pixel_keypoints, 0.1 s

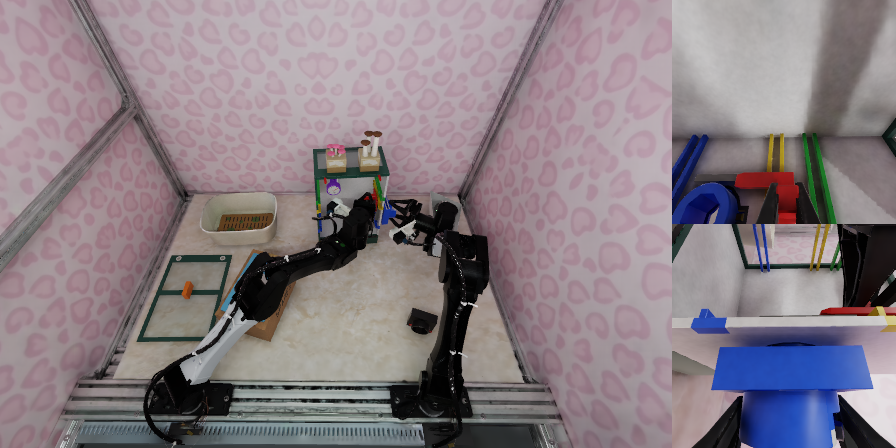R 190 -49 1018, -84 -41 35, 0 -65 -76, 62. L 102 -86 962, 24 -74 63, 1 -65 -76, 13. Camera 880, 0 -64 -77

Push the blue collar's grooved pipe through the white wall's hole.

R586501496553485483555473513 L525501500532457505531464495
